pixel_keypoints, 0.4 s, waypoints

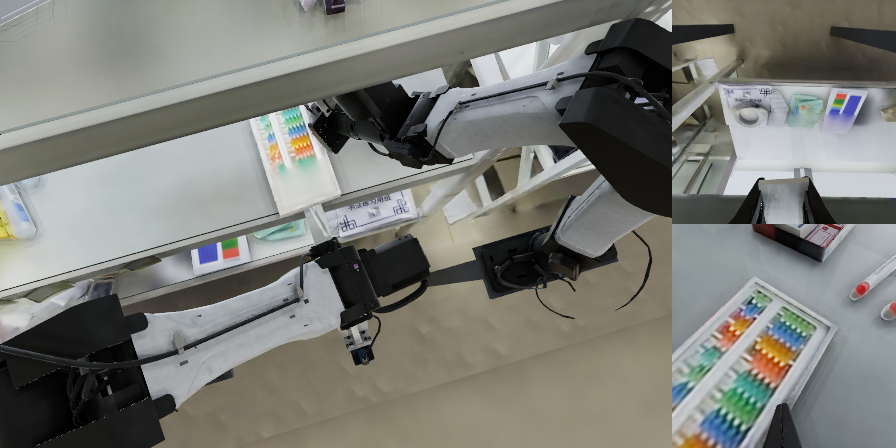R -40 -187 693, -61 -32 73, 59 -79 14, 0. L -1 82 676, -4 4 100, -95 31 -5, 27. Camera 685, 0 -17 -98

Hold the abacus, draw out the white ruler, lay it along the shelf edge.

R529354521482350529489336529 L502590502492580502504574500
